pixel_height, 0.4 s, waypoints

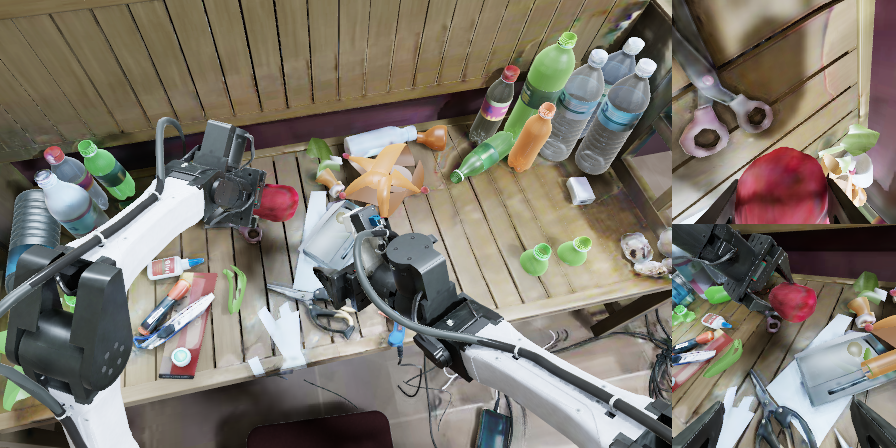R 9 650 306, -62 48 62, 76 20 61, 88. L -151 719 461, 20 87 46, 19 -49 85, 57. Camera 797, 0 87 49, 100 0 0

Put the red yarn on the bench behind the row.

R342258147500500500501 L282210119510554495495
